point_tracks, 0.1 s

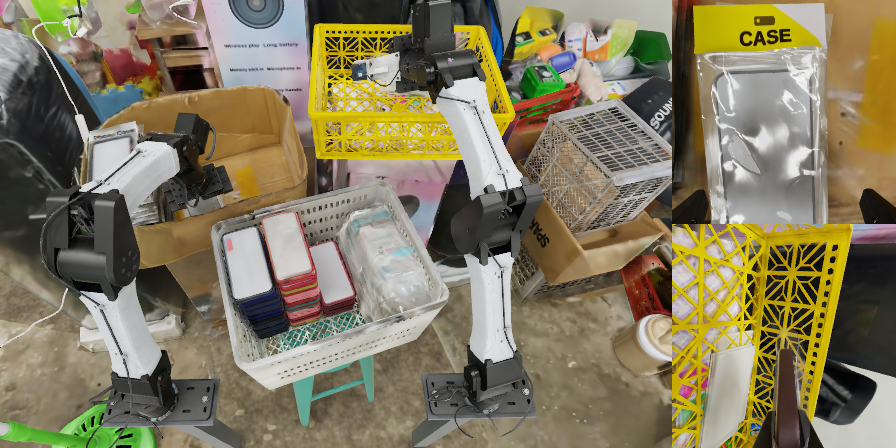R 123 -342 839, -22 -42 88, -13 -88 -46, 14. L -312 -64 949, -10 29 95, 91 -36 20, 94. Camera 1528, 0 -57 -82
0: (417.9, 64.5, 0.733)
1: (395.4, 68.8, 0.846)
2: (394.5, 51.6, 0.831)
10: (191.8, 177.0, 0.834)
11: (227.5, 189.0, 0.960)
12: (180.6, 205.5, 0.938)

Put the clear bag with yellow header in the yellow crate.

0: (413.2, 76.1, 0.777)
1: (393.1, 82.0, 0.891)
2: (392.2, 72.5, 0.884)
10: (190.8, 180.2, 0.847)
11: (224.2, 192.9, 0.974)
12: (177.2, 209.4, 0.946)
